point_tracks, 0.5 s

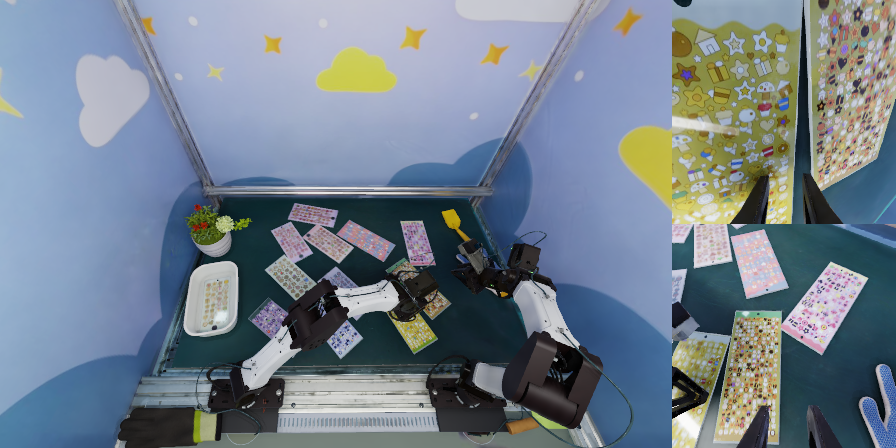R 379 143 848, -45 -5 89, 81 -44 38, 28. L 253 278 903, 38 43 82, 80 -60 -6, 25. Camera 893, 1 -64 -77
0: (495.9, 279.0, 0.741)
1: (453.3, 274.0, 0.839)
2: (463.3, 266.2, 0.858)
10: (406.6, 301.2, 0.805)
11: (418.3, 304.4, 0.902)
12: (407.2, 312.3, 0.904)

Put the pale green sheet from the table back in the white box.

0: (495.8, 279.0, 0.741)
1: (453.4, 274.0, 0.839)
2: (463.3, 266.3, 0.857)
10: (377.4, 280.3, 0.767)
11: (387.1, 289.1, 0.869)
12: (376.1, 297.9, 0.863)
